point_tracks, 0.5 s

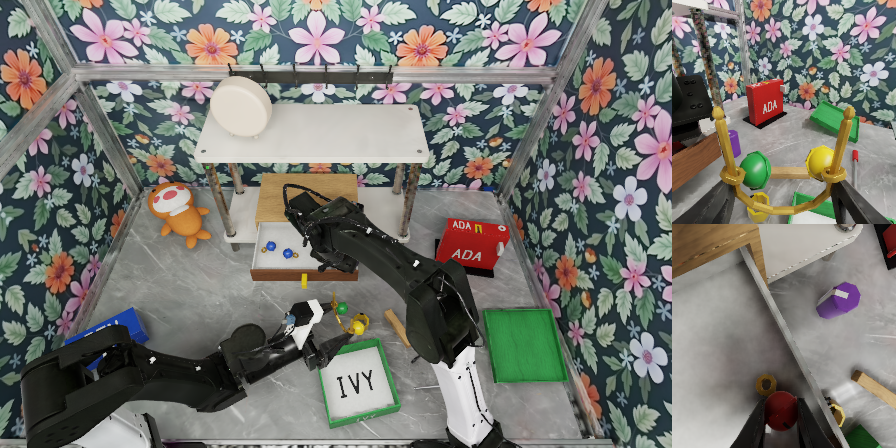R 19 81 900, 21 28 94, 89 34 -30, 23. L 5 189 751, 88 -36 32, 48 67 -56, 68. Camera 883, 1 -64 -76
0: (332.9, 246.9, 0.788)
1: (336.0, 255.3, 0.907)
2: (352.5, 262.0, 0.894)
10: (281.5, 350.2, 0.712)
11: (349.9, 340.5, 0.726)
12: (327.7, 303.5, 0.776)

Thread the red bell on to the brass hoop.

0: (334.9, 235.3, 0.749)
1: (341.8, 248.6, 0.864)
2: (355.0, 253.3, 0.853)
10: (281.4, 350.2, 0.712)
11: (348.4, 338.2, 0.729)
12: (328.9, 305.7, 0.772)
